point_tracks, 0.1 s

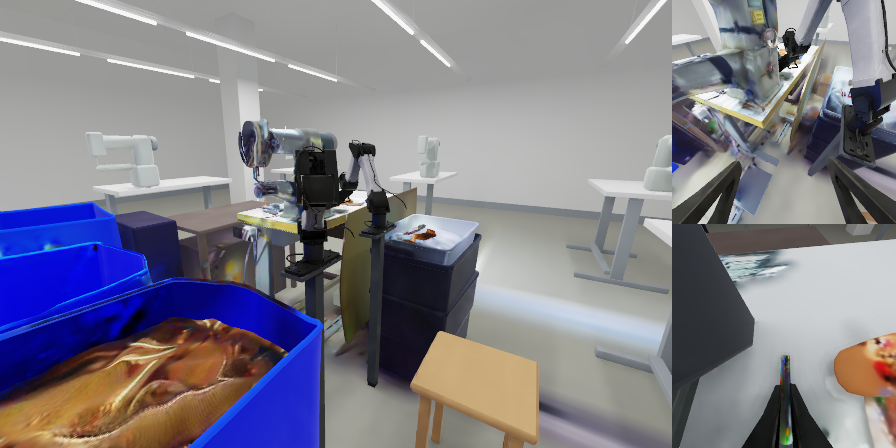R -49 -104 1764, -64 43 64, 63 -18 75, 11. L -66 -112 1136, 13 13 98, 99 4 -13, 91. Camera 369, 0 -97 -26
0: (340.8, 196.4, 1.688)
1: (325.9, 206.8, 1.753)
2: (329.3, 206.0, 1.776)
10: (312.1, 186.5, 1.018)
11: (333.1, 194.9, 1.129)
12: (304.3, 194.3, 1.144)

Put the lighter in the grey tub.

0: (349.4, 187.3, 1.645)
1: (334.5, 198.0, 1.715)
2: (336.7, 197.6, 1.730)
10: (312.1, 186.5, 1.018)
11: (333.2, 194.9, 1.129)
12: (304.2, 194.3, 1.144)
